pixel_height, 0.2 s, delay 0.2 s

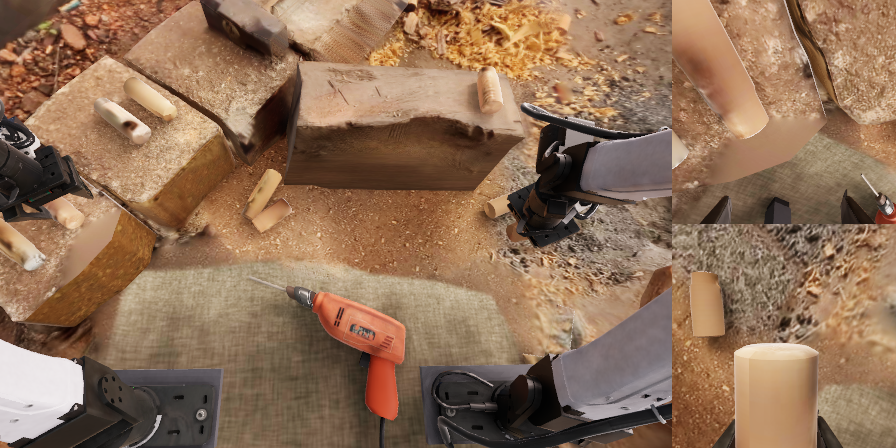R 369 605 229, 33 94 6, 36 -6 -93, 41. L -425 525 235, 0 100 4, 86 -2 52, 62. Camera 768, 1 93 36, 100 -2 0

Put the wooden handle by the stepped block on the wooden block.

R502153256504438507484 L164188219510565498501
